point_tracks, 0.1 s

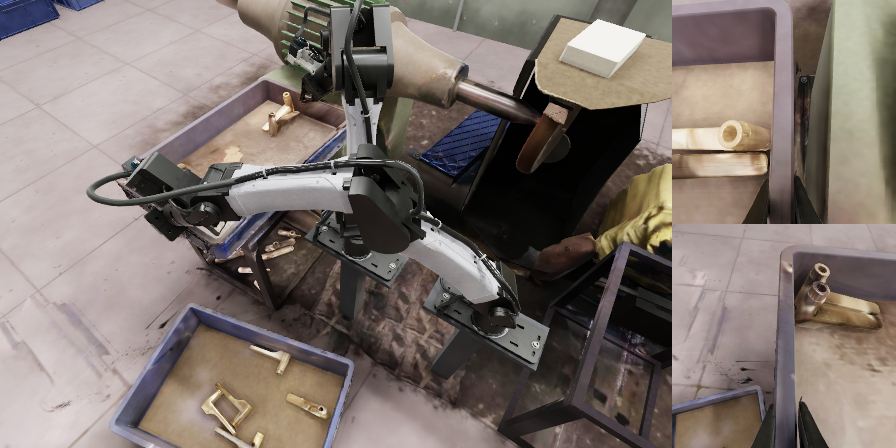R -334 -24 701, -62 0 78, 56 -70 44, 14. L -84 -344 964, -58 23 78, 56 -59 58, 14. Camera 1031, 0 -60 -80
0: (185.2, 210.4, 0.607)
1: (161.2, 218.0, 0.694)
2: (174.3, 206.2, 0.709)
10: (330.1, 73.4, 0.870)
11: (309.0, 95.7, 0.974)
12: (301.5, 100.4, 0.954)

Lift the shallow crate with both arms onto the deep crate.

0: (186.5, 194.6, 0.509)
1: (147.4, 202.3, 0.582)
2: (155.8, 193.8, 0.592)
10: (303.7, 43.6, 0.806)
11: (274.8, 68.0, 0.893)
12: (271.2, 71.8, 0.882)
